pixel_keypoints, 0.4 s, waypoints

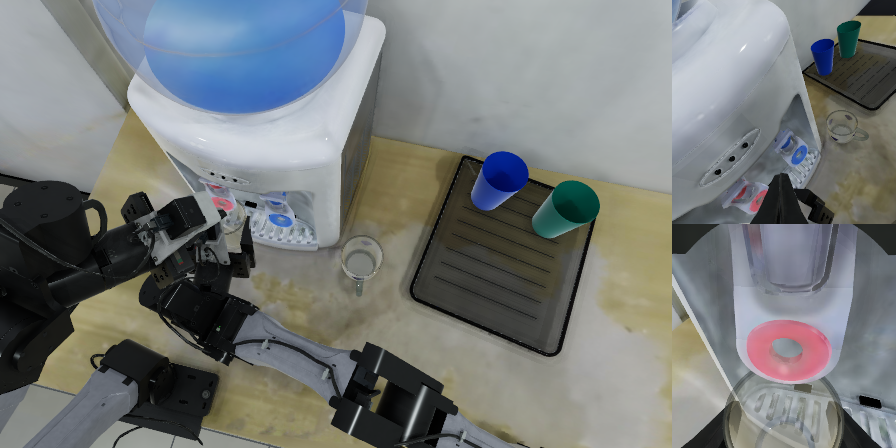R -187 -3 758, 6 -82 57, 100 8 1, 67. L -148 -8 541, 70 -36 62, 45 89 1, 0. Camera 806, 0 -35 -94

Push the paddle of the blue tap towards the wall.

R378652467373548469411551470 L286546511386495509379474509
